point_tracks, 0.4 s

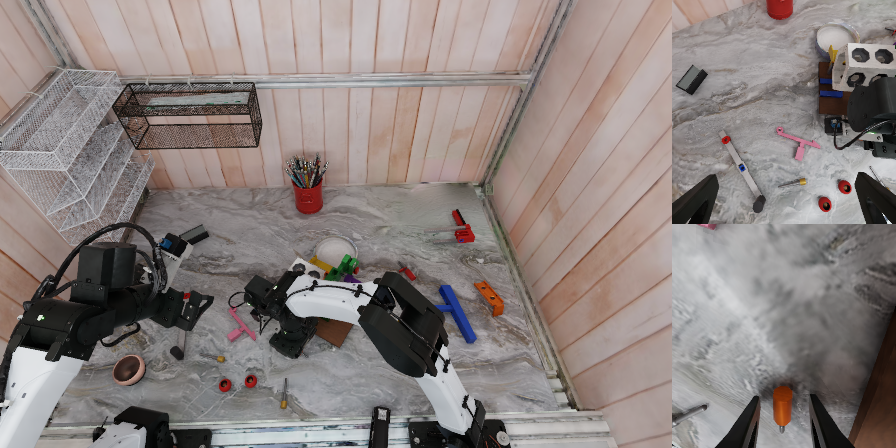R -93 293 848, -3 69 73, 51 -61 60, 34. L -288 129 693, 31 0 95, 89 34 -29, 99. Camera 858, -1 -63 -77
0: (294.2, 323.1, 0.761)
1: (290.1, 357.2, 0.832)
2: (303.3, 338.5, 0.864)
10: (134.9, 303.9, 0.579)
11: (211.5, 303.3, 0.676)
12: (163.8, 278.7, 0.710)

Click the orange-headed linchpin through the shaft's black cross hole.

0: (294.3, 322.5, 0.758)
1: (294.4, 350.7, 0.839)
2: (299.3, 343.8, 0.851)
10: (134.7, 304.1, 0.579)
11: (211.4, 303.6, 0.676)
12: (163.6, 279.0, 0.710)
